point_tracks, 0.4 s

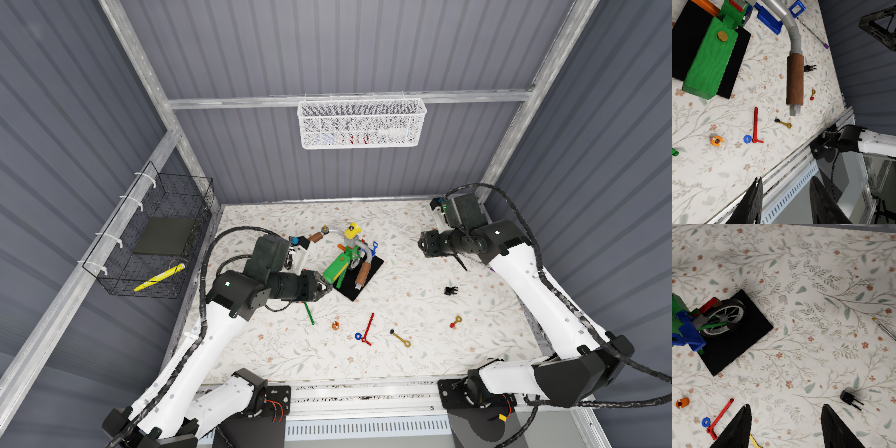R 257 54 775, -20 11 97, 97 -12 21, 49. L -30 155 680, 71 19 68, 71 -19 -68, 34. Camera 898, -1 -64 -77
0: (455.1, 241.3, 0.659)
1: (417.3, 245.1, 0.768)
2: (439.6, 241.7, 0.783)
10: (282.2, 285.5, 0.599)
11: (331.2, 287.3, 0.662)
12: (316.2, 288.0, 0.699)

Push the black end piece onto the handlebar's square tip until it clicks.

0: (465.1, 239.0, 0.699)
1: (427.1, 255.8, 0.791)
2: (442.1, 244.4, 0.821)
10: (282.2, 285.5, 0.599)
11: (331.3, 287.3, 0.662)
12: (316.2, 288.0, 0.699)
